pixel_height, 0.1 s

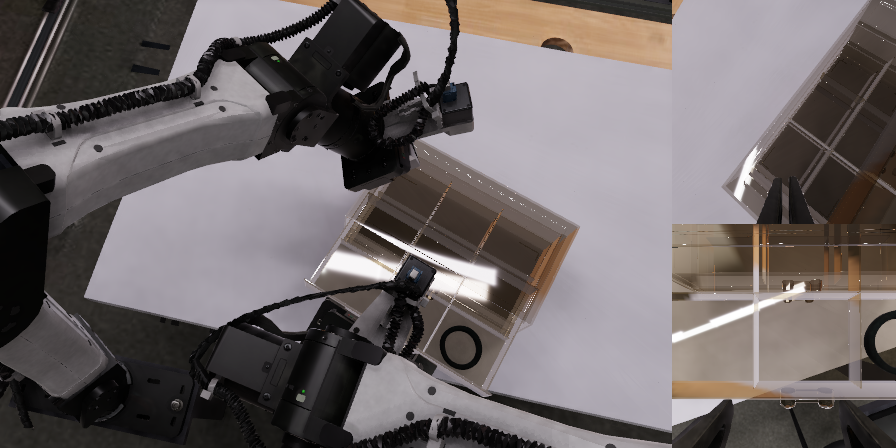R 41 618 84, 23 90 38, 84 1 -54, 76. L 84 591 289, 62 78 7, 10 1 -100, 5. Camera 709, 0 94 34, 100 0 0

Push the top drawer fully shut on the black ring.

R376345092499500499501 L399165108497498506501
